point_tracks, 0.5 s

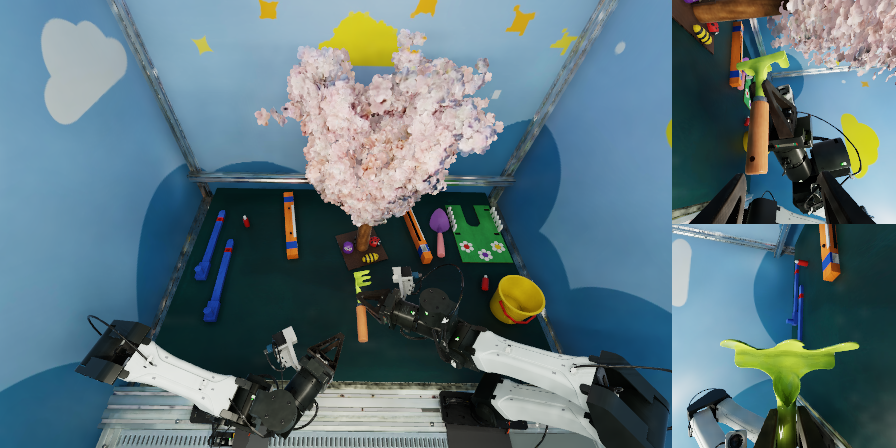R 66 180 741, -85 -24 46, 24 60 76, 12. L 4 253 643, 61 -60 52, 7 -61 -79, 48. Camera 870, 1 -64 -77
0: (410.3, 316.3, 0.685)
1: (361.9, 294.8, 0.729)
2: (364.2, 300.3, 0.753)
10: (300.0, 393.1, 0.580)
11: (339.0, 337.6, 0.616)
12: (336.5, 347.4, 0.670)

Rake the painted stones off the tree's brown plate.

0: (405.7, 318.2, 0.670)
1: (358.1, 291.4, 0.704)
2: (357.9, 295.3, 0.720)
10: (300.7, 397.9, 0.568)
11: (338.8, 339.8, 0.603)
12: (338.7, 350.7, 0.655)
